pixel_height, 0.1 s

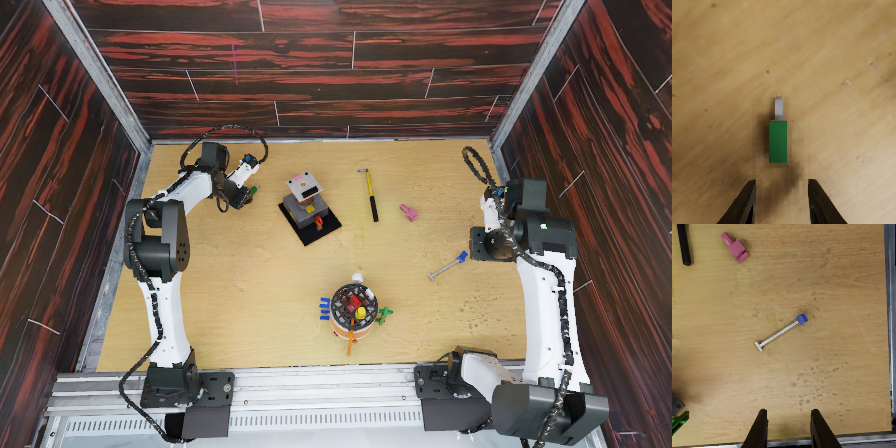R 320 707 356, 1 93 38, 100 0 -3, 27. L -256 913 621, 26 88 39, 82 2 -58, 37. Camera 936, 1 86 50, 100 -1 0

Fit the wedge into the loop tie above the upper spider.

R481247229500500500501 L247192028504500497501
